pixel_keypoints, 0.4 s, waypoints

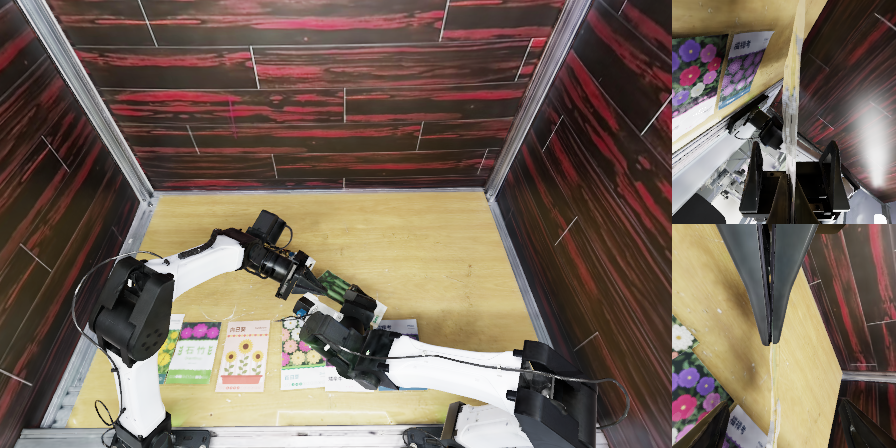R 24 174 790, -2 -35 94, 43 -85 -31, 80. L -31 149 810, 89 46 4, 45 -84 -29, 3. Camera 883, -1 -63 -77

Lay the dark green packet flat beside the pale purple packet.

R512672511507625494511614526 L438563497487596497484605494
